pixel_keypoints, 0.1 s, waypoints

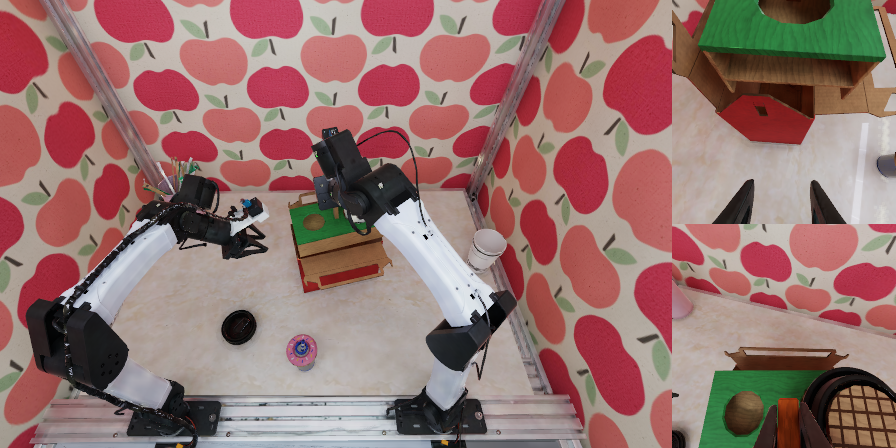R -3 -84 696, -18 -19 96, 96 -23 14, 14. L -183 46 784, 72 25 64, 30 73 -62, 37. Camera 861, -2 -65 -76

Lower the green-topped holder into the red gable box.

R512443478494430478504428476 L378509490428538489425514485
